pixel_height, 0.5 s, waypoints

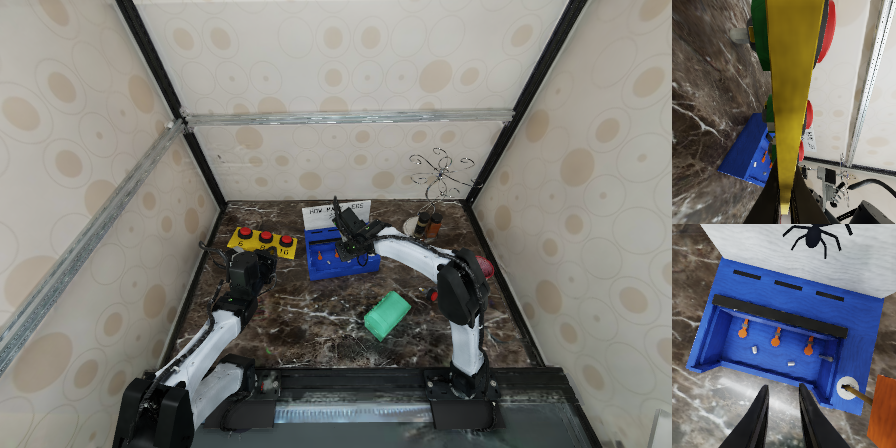R 31 747 517, -19 87 45, 91 -1 41, 29. L -205 680 471, 15 34 93, 26 -92 29, 8. Camera 883, -1 76 65, 100 1 0

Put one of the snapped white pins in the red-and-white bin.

R346251134499500500501 L274253197500503500492
